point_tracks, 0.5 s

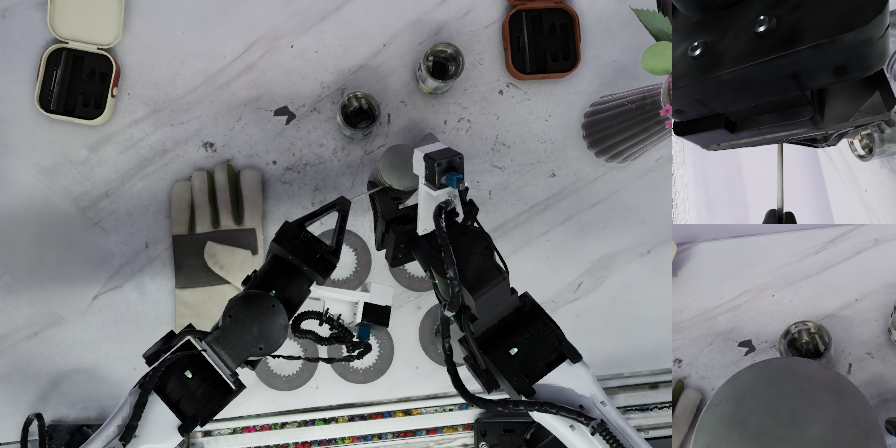R 74 -48 705, -39 -72 57, 92 -28 28, 57. L 4 -16 656, 57 -75 34, -18 29 94, 2. Camera 865, 2 -5 -100
0: (448.9, 260.3, 0.637)
1: (369.0, 192.8, 0.695)
2: (426.7, 175.6, 0.716)
10: (274.2, 295.5, 0.616)
11: (337.4, 212.6, 0.667)
12: (341.1, 206.5, 0.646)

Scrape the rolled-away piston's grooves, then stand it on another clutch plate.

0: (449.2, 261.0, 0.639)
1: (384.8, 189.6, 0.703)
2: (412.7, 181.4, 0.714)
10: (264.3, 302.9, 0.614)
11: (327.8, 220.0, 0.667)
12: (331.1, 214.2, 0.649)
